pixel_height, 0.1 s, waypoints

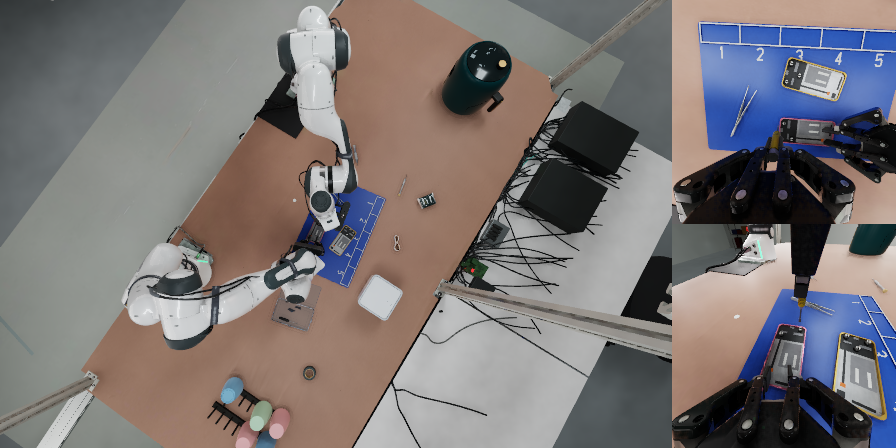R -109 1403 106, 13 71 69, 98 0 -19, 30. L -50 1323 212, -1 100 4, -36 3 -93, 14. Camera 1423, 0 99 12, 100 0 0

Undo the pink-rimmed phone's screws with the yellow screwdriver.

R313239017500501501499 L325216100495499499486
